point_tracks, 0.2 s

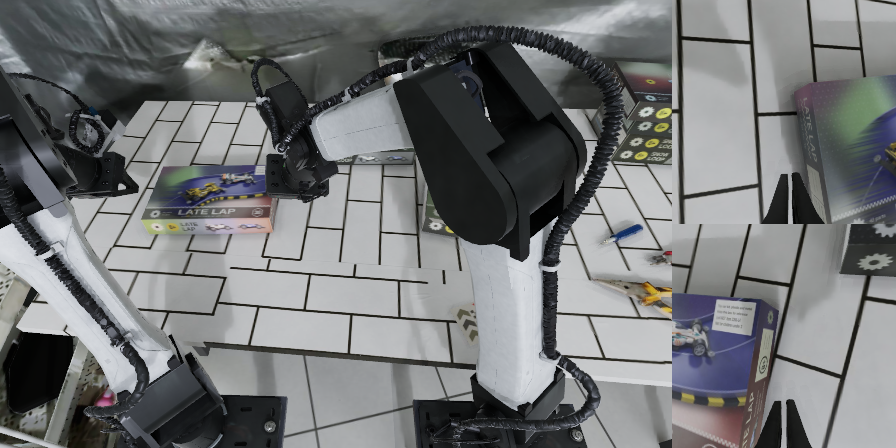R -85 -63 700, -28 19 94, 96 3 28, 4. L -376 -67 701, 28 17 94, 96 -5 -28, 4. Camera 549, -2 -63 -77
0: (302.3, 168.3, 0.587)
1: (282.8, 189.2, 0.697)
2: (296.0, 189.9, 0.704)
10: (69.2, 167.1, 0.588)
11: (136.1, 187.2, 0.698)
12: (125.7, 188.1, 0.704)

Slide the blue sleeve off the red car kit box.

0: (302.0, 173.4, 0.594)
1: (283.6, 192.8, 0.704)
2: (296.2, 193.6, 0.711)
10: (76.6, 177.1, 0.602)
11: (143.0, 195.2, 0.710)
12: (133.2, 196.3, 0.717)
